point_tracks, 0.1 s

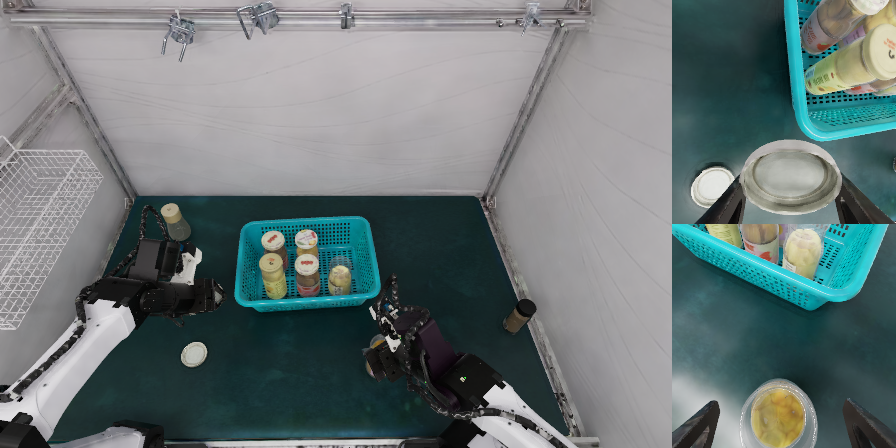R 100 246 790, -37 2 93, 84 -42 35, 87. L -273 163 822, 30 21 93, 94 -21 -25, 58. Camera 895, 1 -65 -76
0: (416.5, 359.6, 0.678)
1: (362.9, 355.4, 0.771)
2: (403.6, 328.4, 0.808)
10: (171.7, 297.6, 0.710)
11: (226.1, 296.0, 0.812)
12: (195.3, 301.8, 0.832)

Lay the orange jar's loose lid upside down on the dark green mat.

0: (417.0, 362.4, 0.684)
1: (363.4, 359.3, 0.776)
2: (404.3, 332.4, 0.815)
10: (171.1, 296.6, 0.734)
11: (216.6, 300.7, 0.842)
12: (190.9, 306.6, 0.850)
